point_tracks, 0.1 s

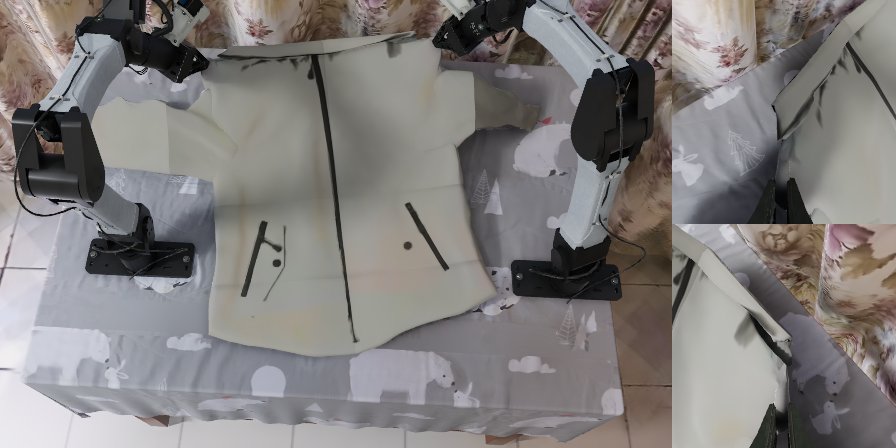R 197 -348 1228, -55 6 83, 64 -61 47, 9. L -251 -301 1210, 57 -4 82, 71 53 -46, 9. Camera 1144, 0 -43 -90
0: (487.0, 20.1, 1.128)
1: (435.5, 44.4, 1.222)
2: (444.3, 36.9, 1.235)
10: (150.0, 51.0, 1.111)
11: (206.4, 66.1, 1.204)
12: (196.8, 59.6, 1.217)

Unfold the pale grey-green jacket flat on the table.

0: (486.7, 20.9, 1.129)
1: (437.2, 44.3, 1.225)
2: (443.2, 39.1, 1.235)
10: (149.6, 51.1, 1.112)
11: (204.0, 64.8, 1.207)
12: (197.3, 60.4, 1.216)
